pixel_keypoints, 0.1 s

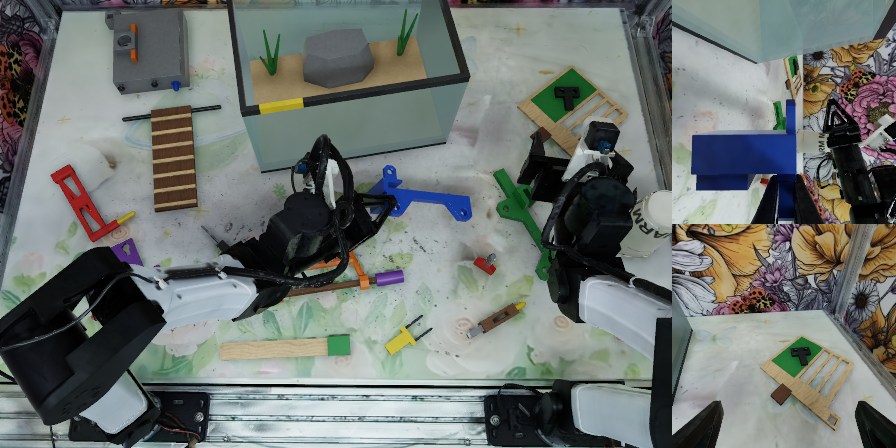R 350 -117 797, 18 -82 54, 98 15 -11, 94. L 74 -29 791, 78 -40 48, 37 -33 -87, 12. Camera 844, -2 -34 -94

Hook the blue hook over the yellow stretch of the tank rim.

R738479500 L482501455546450483538458469
